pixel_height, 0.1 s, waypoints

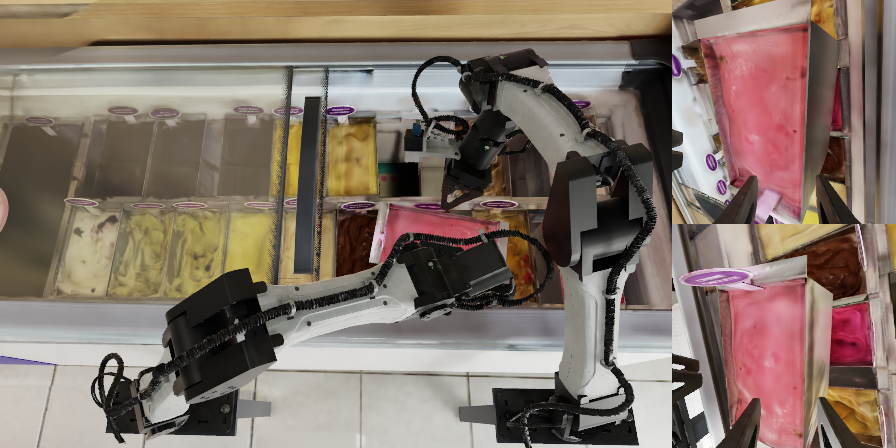R 151 798 345, -36 85 -38, 19 47 86, 40. L 126 804 219, 19 89 41, -19 44 -88, 41. Camera 891, -5 94 35, 100 5 0

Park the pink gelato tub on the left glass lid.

R446209051501498495499 L437275053500500500499
